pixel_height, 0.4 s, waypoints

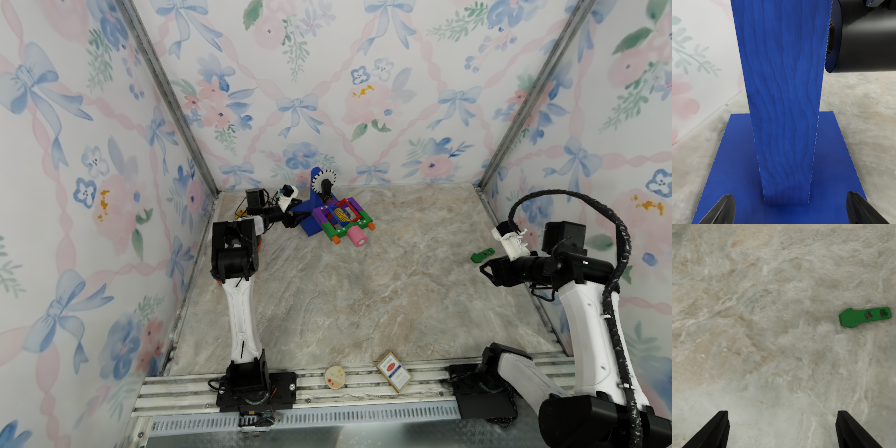R 425 644 370, -16 82 54, 96 0 29, 63. L -118 778 691, 83 26 50, 52 -1 -86, 65. Camera 859, 1 78 62, 100 -1 0

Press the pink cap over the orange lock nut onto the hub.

R495266216500500500501 L314205071500500500501
